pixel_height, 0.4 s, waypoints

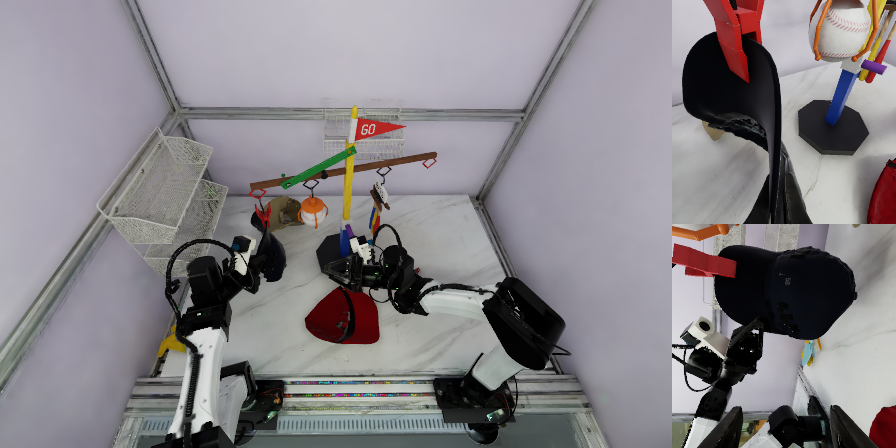R -6 686 392, -97 14 19, 17 98 14, 61. L -198 663 421, 44 31 84, 89 0 -46, 7. Camera 885, 1 77 64, 100 -1 0

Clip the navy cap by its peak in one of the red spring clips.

R331272199500500500501 L261260216500499499493
